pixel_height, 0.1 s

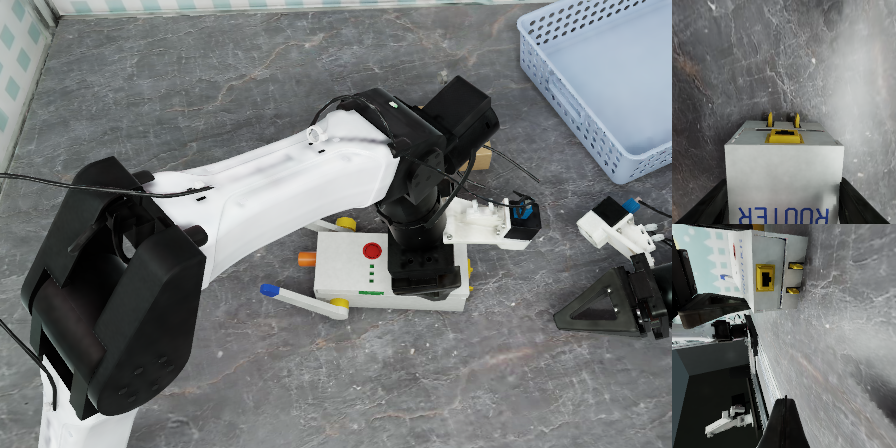R 187 656 228, -93 36 -11, 36 93 7, 0. L 51 653 298, 22 98 -3, -4 -2 -100, 72. Camera 713, -8 88 47, 100 9 0

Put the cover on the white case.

R569318057 L438260058501501499490
